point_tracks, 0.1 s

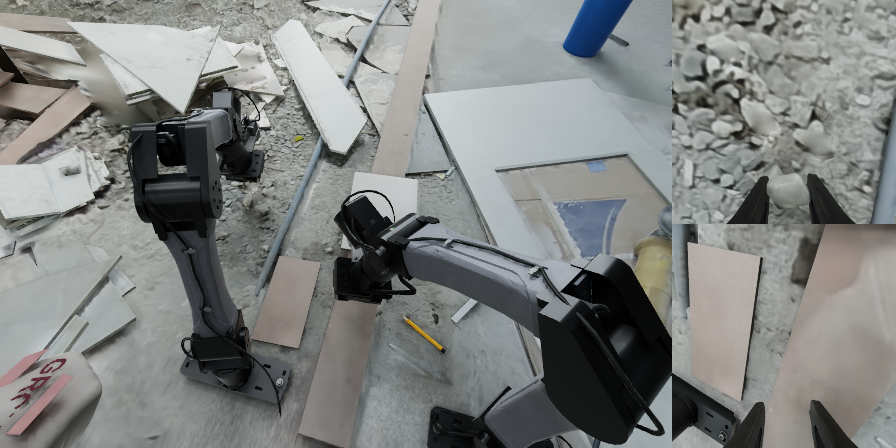R 22 133 698, -32 46 83, 95 16 28, 35. L -210 -115 906, 8 28 96, 99 9 -11, 29. Camera 709, -1 -59 -80
0: (372.6, 271.2, 0.599)
1: (333.7, 292.0, 0.690)
2: (360.5, 295.1, 0.706)
10: (234.9, 155.3, 0.791)
11: (261.0, 178.4, 0.903)
12: (242.1, 176.9, 0.909)

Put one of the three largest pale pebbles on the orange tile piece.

0: (389.7, 278.2, 0.589)
1: (351.3, 304.4, 0.678)
2: (377.7, 302.3, 0.695)
10: (241.3, 164.0, 0.760)
11: (262.3, 183.4, 0.876)
12: (252.6, 182.5, 0.878)
